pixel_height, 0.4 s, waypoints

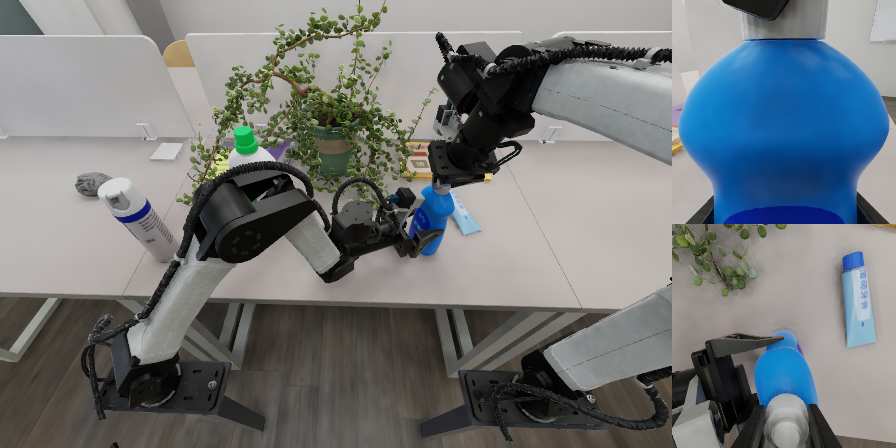R 200 357 401, -4 95 32, 100 1 10, 28. L 195 462 397, 94 -3 33, 33 -1 -94, 72. Camera 548, -1 77 64, 100 1 0

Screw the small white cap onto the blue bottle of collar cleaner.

R451188189498594497495 L428220087500500500460
